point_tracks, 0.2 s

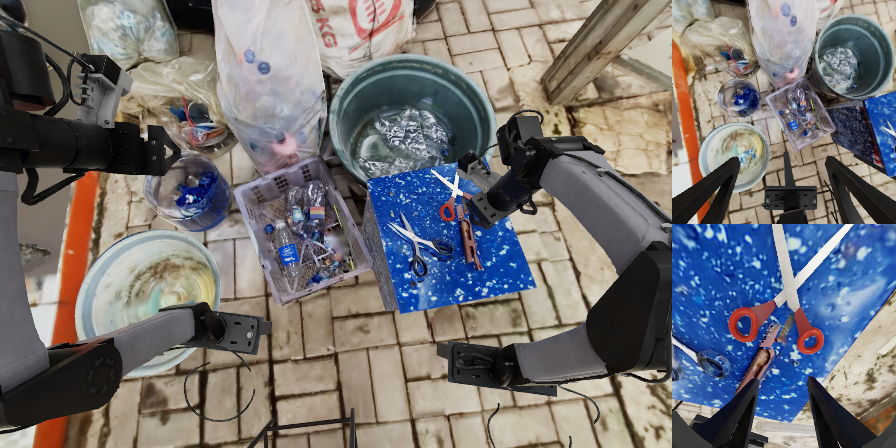R 326 -25 682, 5 30 95, 85 -51 12, 54. L -301 -116 491, 12 -17 98, 99 7 -11, 92. Camera 713, -6 -30 -95
0: (510.4, 191.0, 0.568)
1: (470.4, 221.5, 0.678)
2: (497.2, 204.4, 0.686)
10: (75.2, 144.9, 0.374)
11: (179.7, 152.5, 0.485)
12: (114.7, 149.3, 0.498)

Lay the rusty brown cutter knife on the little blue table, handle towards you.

0: (510.5, 218.2, 0.543)
1: (464.9, 238.9, 0.657)
2: (500.8, 234.4, 0.656)
10: (75.2, 144.9, 0.374)
11: (179.7, 152.5, 0.485)
12: (114.7, 149.3, 0.497)
